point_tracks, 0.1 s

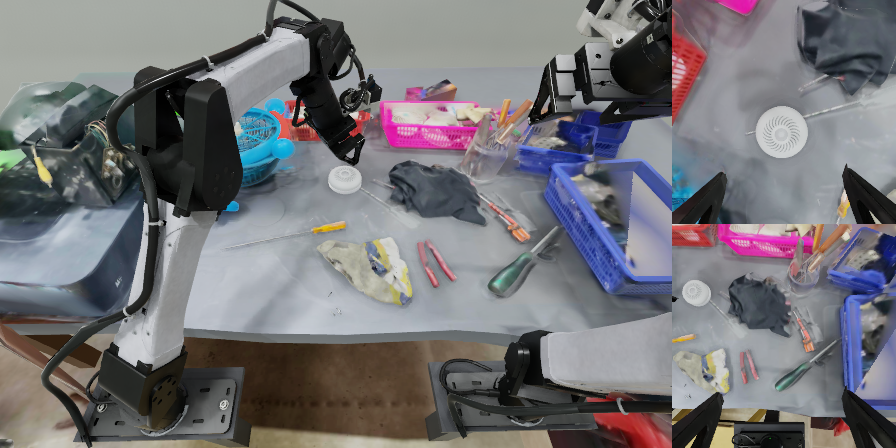R 305 -140 410, -1 18 98, 100 -1 1, 92. L 11 -162 671, 31 42 85, 51 68 -52, 91. Camera 537, 0 -63 -78
0: (669.3, 47.9, 0.292)
1: (529.5, 115.8, 0.409)
2: (615.6, 115.5, 0.410)
10: (321.7, 105.1, 0.569)
11: (355.7, 162.4, 0.643)
12: (328.1, 133.1, 0.700)

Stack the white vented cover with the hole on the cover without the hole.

0: (669.4, 47.7, 0.292)
1: (529.5, 115.7, 0.409)
2: (615.7, 115.4, 0.410)
10: (319.0, 100.1, 0.554)
11: (354.2, 159.0, 0.629)
12: (326.1, 128.9, 0.686)
